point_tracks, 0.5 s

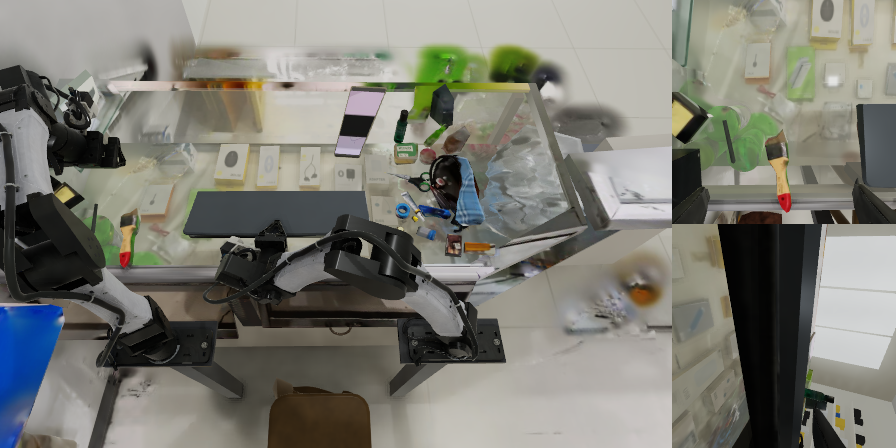R -139 14 956, 4 -67 74, -1 -74 -67, 31. L -496 -131 840, -1 14 99, 100 0 1, 92. Camera 890, 2 -49 -87
0: (269.5, 268.0, 0.867)
1: (278.7, 237.8, 0.974)
2: (276.5, 221.9, 0.939)
10: (59.7, 141.5, 0.722)
11: (125.0, 161.3, 0.841)
12: (71.0, 161.1, 0.840)

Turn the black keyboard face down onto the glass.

0: (270.1, 270.4, 0.860)
1: (278.8, 252.7, 0.980)
2: (276.5, 230.3, 0.951)
10: (59.7, 141.5, 0.722)
11: (125.0, 161.4, 0.841)
12: (71.0, 161.1, 0.840)
